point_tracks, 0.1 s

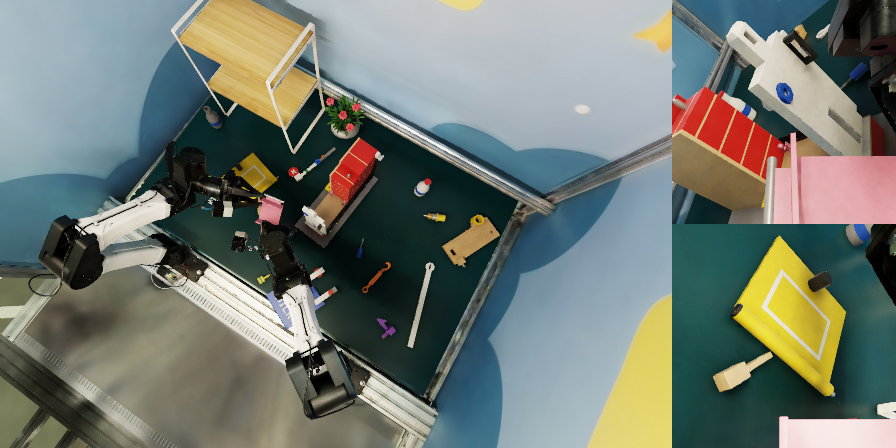R -207 3 905, -47 -59 65, 30 -80 -51, 3. L -223 -71 861, 95 27 15, -31 80 52, 26. Camera 1007, 1 -21 -98
0: (279.8, 251.7, 0.827)
1: (264.6, 228.2, 0.911)
2: (266.0, 221.9, 0.899)
10: (212.5, 186.4, 0.844)
11: (254.6, 205.5, 0.873)
12: (257.4, 191.6, 0.850)

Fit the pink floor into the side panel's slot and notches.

0: (279.8, 251.6, 0.827)
1: (264.6, 227.7, 0.910)
2: (265.9, 222.3, 0.900)
10: (215.6, 187.4, 0.847)
11: (257.8, 205.3, 0.878)
12: (260.4, 191.6, 0.855)
